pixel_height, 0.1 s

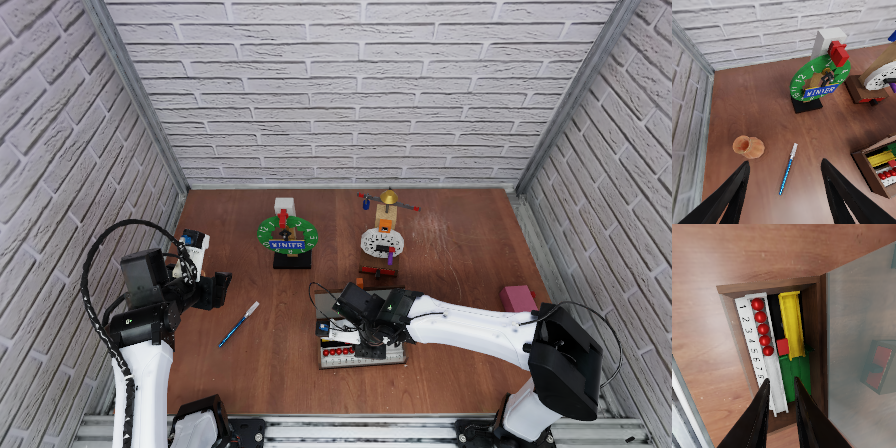R 56 807 297, -19 96 20, 6 -19 98, 25. L -268 657 381, 17 63 76, 98 -2 -21, 72. Camera 896, 0 79 62, 100 0 0

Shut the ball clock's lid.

R362335112498526504506 L211275239500500500499
